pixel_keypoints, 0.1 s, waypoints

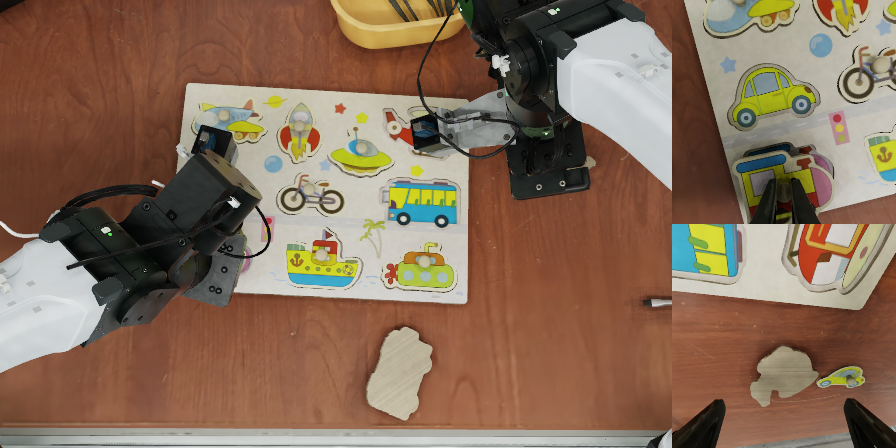R 197 -85 856, 21 14 97, -11 -98 17, 92. L -124 21 845, 10 -8 99, 96 27 -7, 11. Camera 850, 1 -30 -96

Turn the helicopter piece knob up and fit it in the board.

R724313520755440510693295522 L340561505385533504365526503
